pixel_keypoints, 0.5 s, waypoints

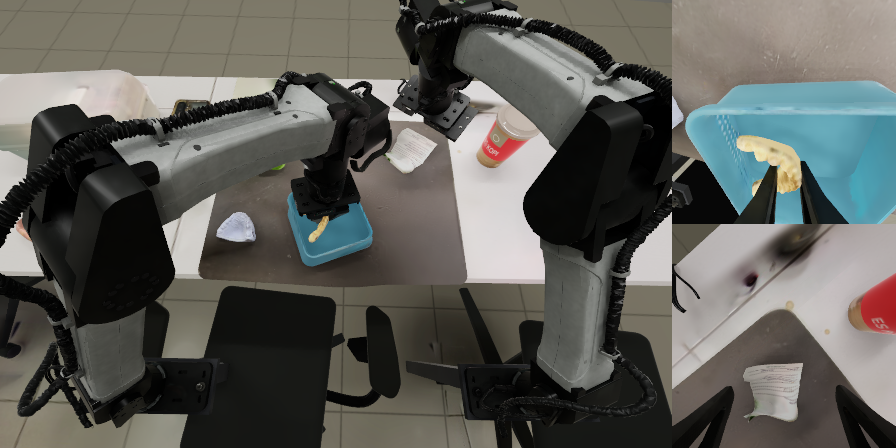R 199 -210 592, 27 11 96, 75 59 -28, 93. L -24 -15 540, -8 46 88, 95 -22 21, 20. Camera 546, 1 -40 -92

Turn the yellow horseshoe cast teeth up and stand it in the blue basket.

R599300496572326498620370497 L476439561488483552472490560
